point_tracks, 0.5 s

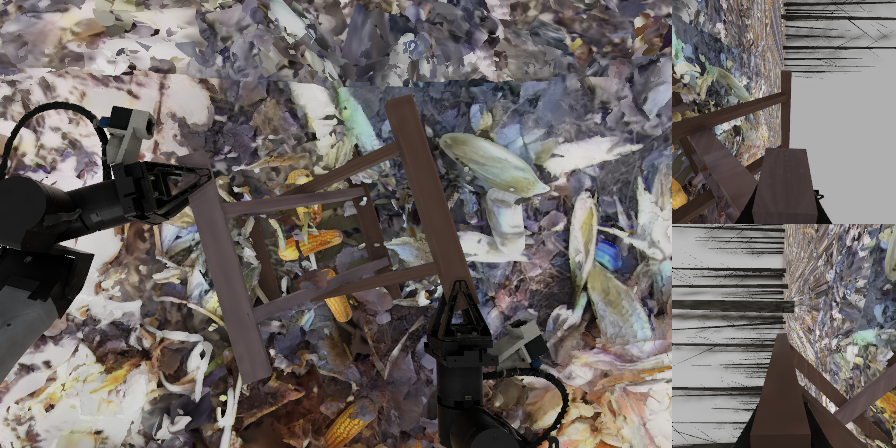R 157 85 570, 0 -100 10, -8 10 99, 24. L -167 -57 552, 95 -28 12, 10 -11 -99, 24. Camera 823, 9 -9 -99
0: (459.6, 384.0, 0.558)
1: (462.8, 289.9, 0.548)
2: (450.8, 288.3, 0.592)
10: (106.9, 205.2, 0.537)
11: (199.9, 175.2, 0.530)
12: (206.9, 182.4, 0.574)

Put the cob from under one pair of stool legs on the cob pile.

0: (476.5, 371.3, 0.552)
1: (473.3, 276.5, 0.548)
2: (466.8, 275.5, 0.568)
10: (101.9, 227.5, 0.524)
11: (197.6, 195.6, 0.526)
12: (201.3, 197.6, 0.546)
